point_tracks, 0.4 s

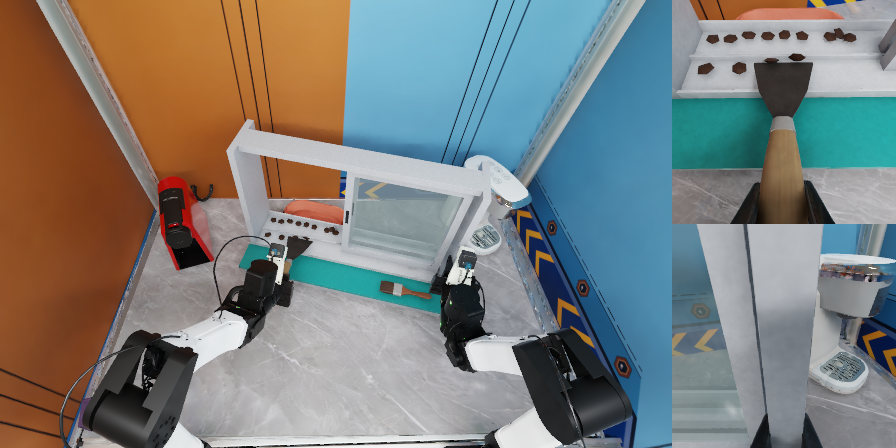R 293 92 882, 23 -70 68, 97 20 -12, 17. L -141 136 919, 17 -24 96, 97 22 -12, 27. Camera 901, 3 -62 -78
0: (453.7, 301.7, 0.801)
1: (446.2, 259.3, 0.884)
2: (461.3, 262.5, 0.880)
10: (264.8, 296.6, 0.804)
11: (290.3, 278.7, 0.916)
12: (273.2, 274.4, 0.921)

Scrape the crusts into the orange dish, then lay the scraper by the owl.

0: (453.4, 301.7, 0.800)
1: (449.4, 259.6, 0.882)
2: (457.6, 261.3, 0.880)
10: (266.3, 298.5, 0.820)
11: (286.7, 277.2, 0.932)
12: (279.4, 275.4, 0.934)
